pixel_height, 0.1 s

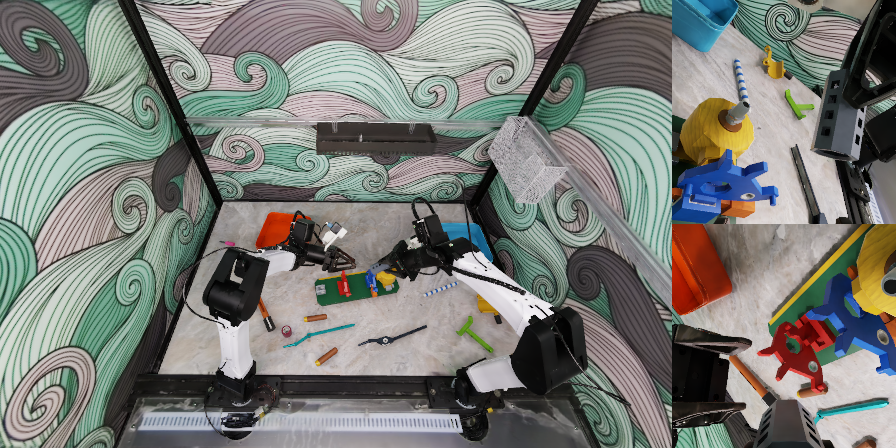R 149 703 436, -63 73 26, 56 67 -49, 29. L 54 741 467, 97 18 -15, 1 -67 -75, 49. Camera 887, 0 76 65, 100 -1 0

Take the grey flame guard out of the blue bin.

R381268179498496504471 L351262173517506491501
